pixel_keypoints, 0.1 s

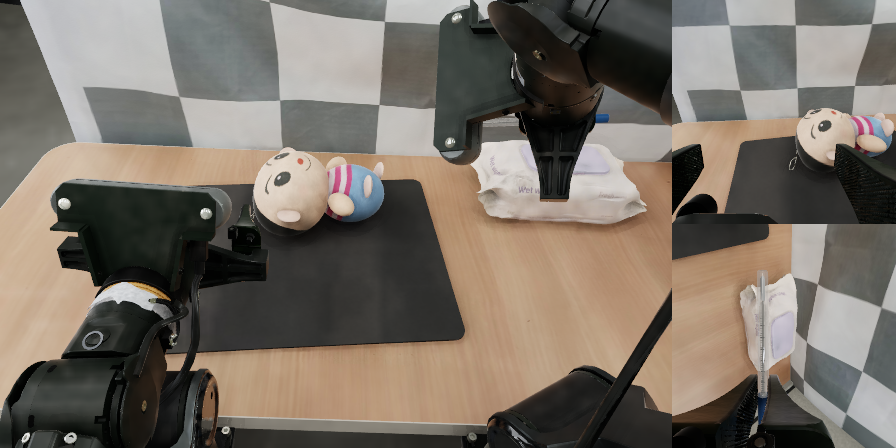R 197 -96 437, 37 8 92, 7 -100 5, 7. L -141 -9 460, 1 -53 85, 100 7 4, 100. Camera 467, 1 -72 -69

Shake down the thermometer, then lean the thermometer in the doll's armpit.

R756244464754333463750301465 L312608500
